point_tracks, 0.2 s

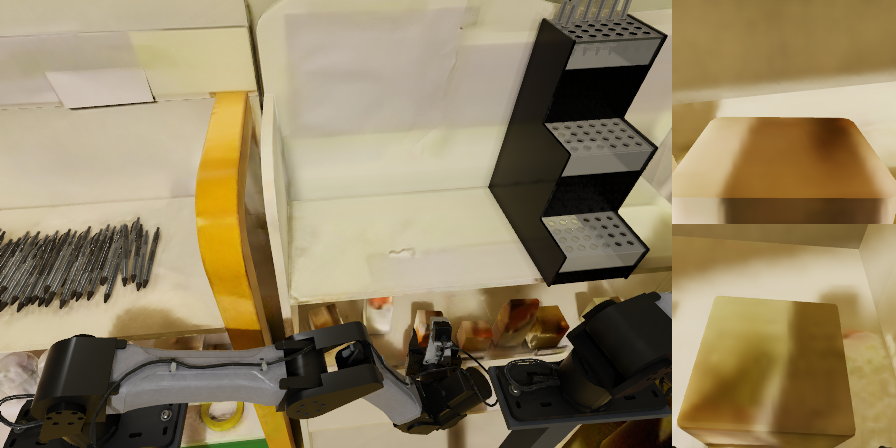R 600 230 867, -5 -21 98, 99 -13 2, 92. L 195 236 877, 4 -57 82, 100 5 -1, 52. Camera 540, -1 -72 -69
0: (667.8, 363.9, 0.750)
1: (594.2, 336.6, 0.866)
2: (645.7, 329.1, 0.869)
10: (436.0, 384.2, 0.778)
11: (444.0, 335.2, 0.876)
12: (410.2, 333.3, 0.877)

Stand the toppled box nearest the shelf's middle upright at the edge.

0: (674.3, 381.1, 0.714)
1: (600.0, 343.5, 0.831)
2: (656.3, 341.8, 0.828)
10: (431.1, 386.1, 0.787)
11: (438.3, 336.5, 0.885)
12: (406.1, 335.5, 0.886)
